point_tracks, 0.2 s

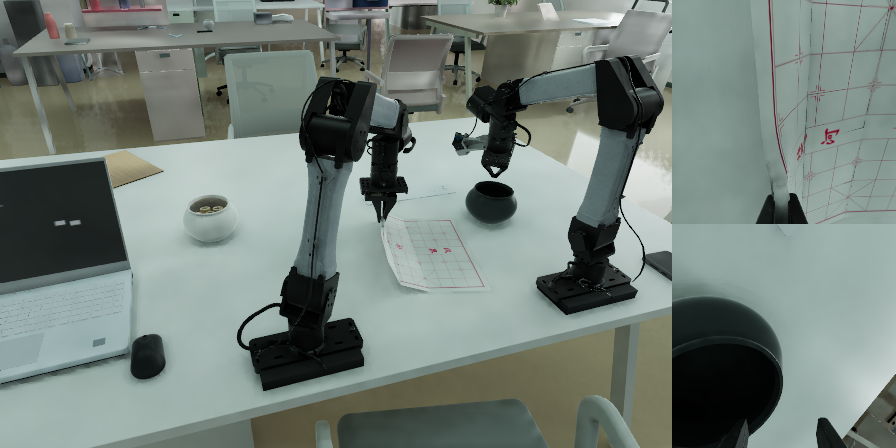R 429 -150 1184, 21 54 81, 41 -81 43, 42. L 107 -16 1035, 1 85 53, 100 -3 3, 8. Camera 631, 1 -85 -53
0: (500.5, 136.6, 1.086)
1: (493.5, 176.9, 1.170)
2: (499.3, 159.4, 1.197)
10: (384.2, 170.1, 0.972)
11: (387.7, 216.8, 1.036)
12: (375.6, 217.2, 1.035)

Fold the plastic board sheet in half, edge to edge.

0: (500.5, 136.6, 1.086)
1: (493.6, 177.0, 1.170)
2: (499.5, 159.2, 1.197)
10: (396.6, 157.5, 0.949)
11: (397.7, 205.5, 1.015)
12: (389.0, 205.8, 1.014)
